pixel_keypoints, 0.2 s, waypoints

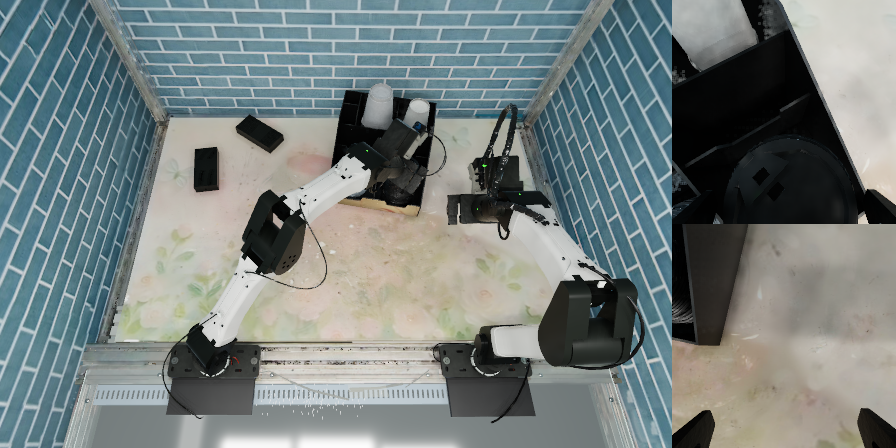R 322 -35 946, -4 -2 100, 100 -4 4, 94. L 172 -145 992, 44 -11 89, 75 59 -30, 94. Camera 936, 1 -47 -88

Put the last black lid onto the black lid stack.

R653477500608480500655477500 L552411496587433495549394497
